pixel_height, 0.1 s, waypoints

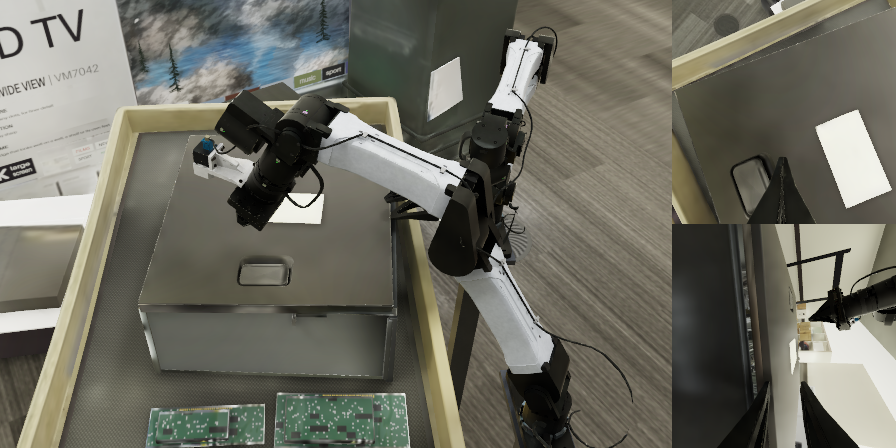R 99 807 925, -92 21 -32, -24 -97 7, 33. L -142 768 848, -42 88 22, 41 -3 91, 0. Camera 1012, 0 68 74, 100 0 0

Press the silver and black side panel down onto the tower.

R403208198508500500499 L266208242494505497500
